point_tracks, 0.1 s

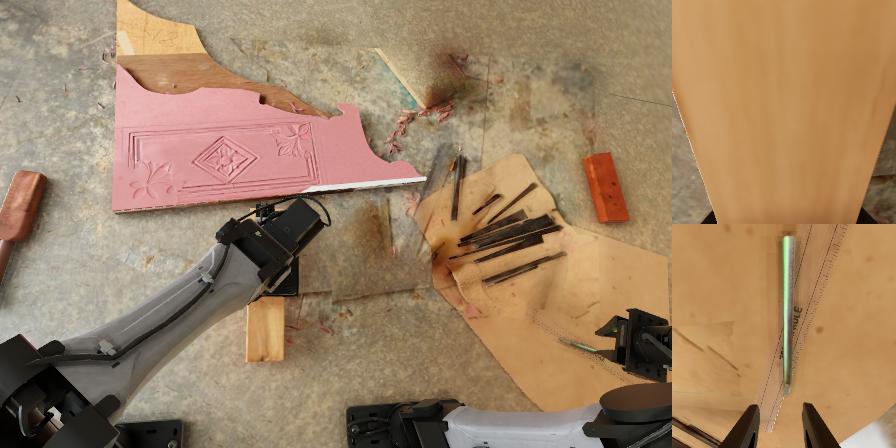R 483 216 684, -15 28 95, -31 90 -31, 32. L -121 99 664, -12 26 96, 99 0 12, 61. Camera 712, 14 -28 -95
0: (669.1, 345.8, 0.570)
1: (604.9, 329.9, 0.692)
2: (602.4, 358.6, 0.676)
10: (262.0, 270.6, 0.549)
11: (290.0, 280.1, 0.669)
12: (243.1, 281.1, 0.659)

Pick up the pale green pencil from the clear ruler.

0: (664.1, 346.7, 0.577)
1: (601.5, 330.9, 0.699)
2: (599.0, 359.1, 0.683)
10: (262.3, 271.1, 0.555)
11: (286.4, 280.9, 0.674)
12: (246.4, 281.8, 0.665)
